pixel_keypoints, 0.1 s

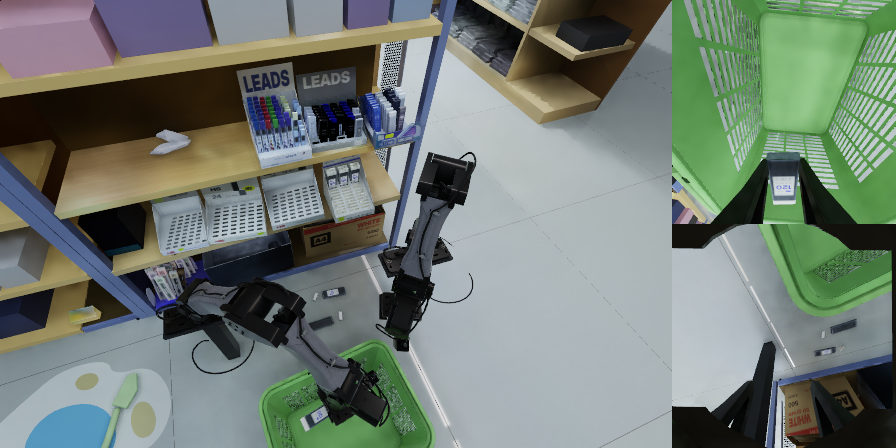R 172 256 956, -1 50 87, -100 -5 2, 64. L -5 474 877, -10 63 77, 49 71 -51, 32. Camera 1191, 0 -62 -79

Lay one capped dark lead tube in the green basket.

R567615502576635502544633503 L505766568502786569500775551
